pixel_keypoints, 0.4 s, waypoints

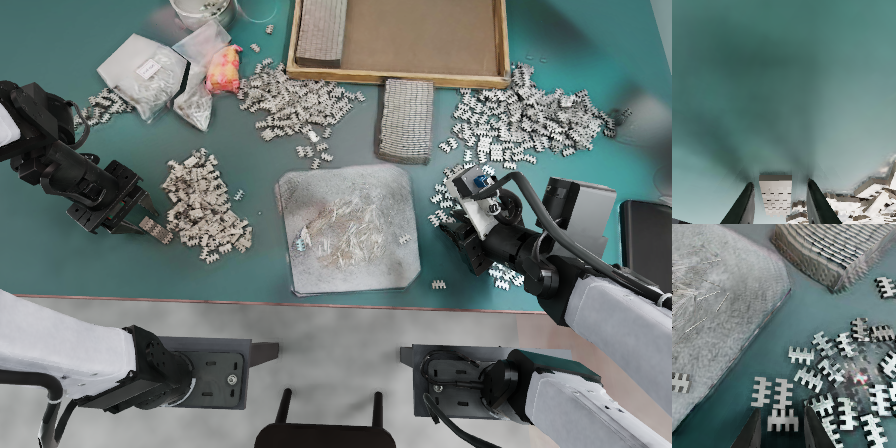R 185 -4 577, -41 -30 86, 79 -60 17, 26. L -314 -6 595, 22 40 89, 55 -80 23, 31. Camera 573, -3 -29 -96

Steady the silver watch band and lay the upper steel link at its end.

R679536499608504502623488497 L248443498317484496302510502
